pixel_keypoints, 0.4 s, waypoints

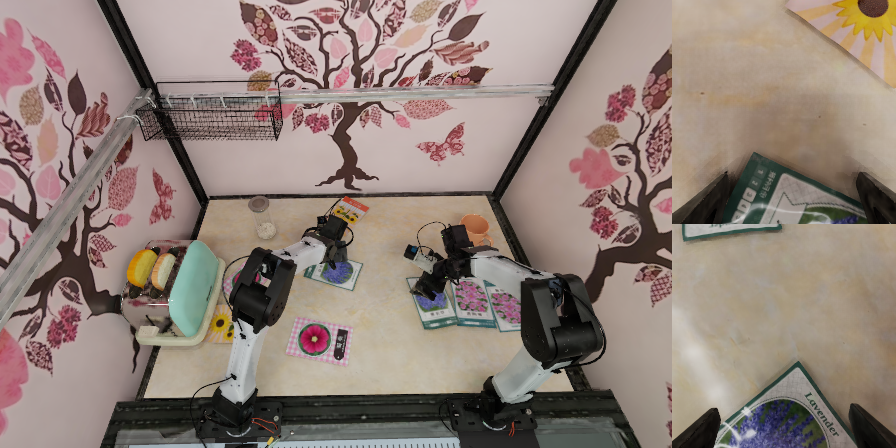R 251 167 942, -44 36 82, 47 -69 55, 93. L -39 100 1051, -6 14 99, 99 -9 7, 94. Camera 888, -1 -64 -77

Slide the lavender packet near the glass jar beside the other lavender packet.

R611568501576606497588559503 L501572454524583443487570470
